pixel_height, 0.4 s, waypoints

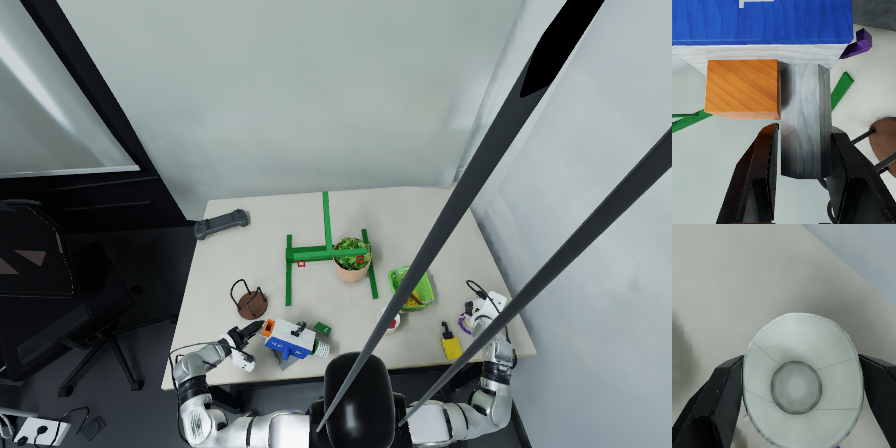R 442 914 382, 39 64 66, 85 1 -52, 66. L -232 884 324, 62 39 67, -47 88 -8, 24. Camera 1023, -1 78 62, 100 1 0

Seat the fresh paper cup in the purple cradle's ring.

R479313091499499500497 L260326138500500500476
